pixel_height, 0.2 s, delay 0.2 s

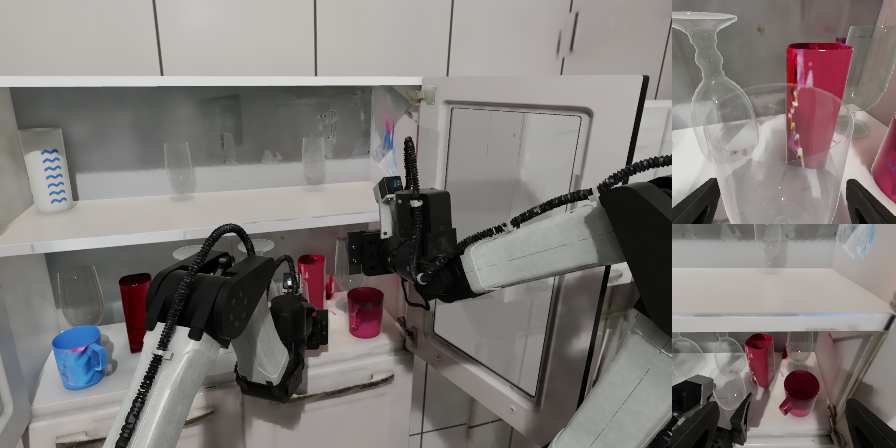R 65 266 722, -29 17 94, 95 0 30, 87. L -83 452 813, -2 8 100, 100 0 2, 87. Camera 528, 0 31 95, 100 0 0

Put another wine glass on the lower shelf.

R374243262500500500501 L291323079501497499501
